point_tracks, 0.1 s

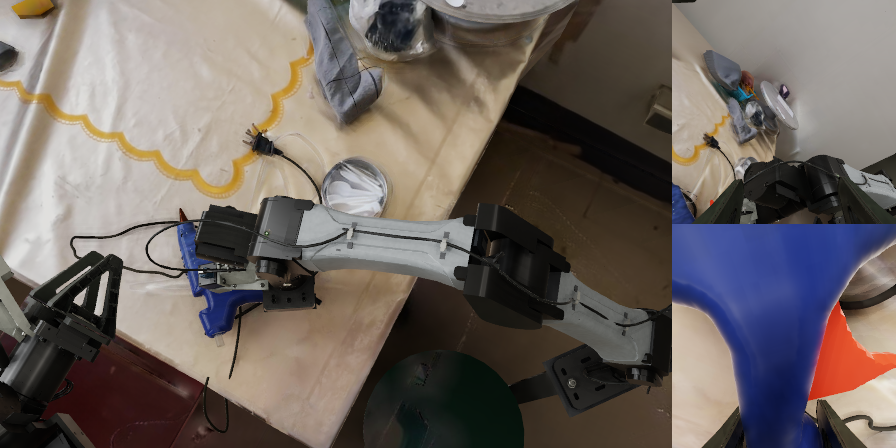R -63 84 1044, -1 30 95, -7 -95 30, 50. L -241 42 777, 46 -85 26, 52 2 -85, 70. Camera 1055, 0 -29 -96
0: (286.1, 262.8, 0.929)
1: (291.7, 309.3, 1.033)
2: (289.0, 260.3, 1.054)
10: (36.0, 369.4, 0.746)
11: (113.4, 268.0, 0.738)
12: (91.3, 261.9, 0.815)

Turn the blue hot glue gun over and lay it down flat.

0: (287.3, 267.6, 0.945)
1: (294.9, 296.9, 1.056)
2: (293.9, 278.7, 1.064)
10: (39.1, 370.4, 0.751)
11: (115.5, 269.3, 0.743)
12: (94.6, 264.2, 0.821)
